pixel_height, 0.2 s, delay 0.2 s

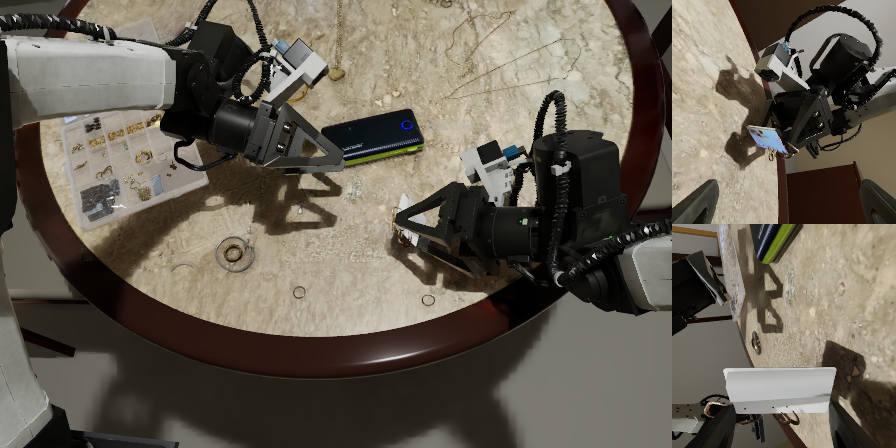R 60 512 247, -85 45 27, 45 89 -7, 64. L -35 452 313, 94 19 -30, 2 -87 -49, 94. Camera 568, -6 89 45, 100 7 0

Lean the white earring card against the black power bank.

R396195100539474522497 L336157124499502494500
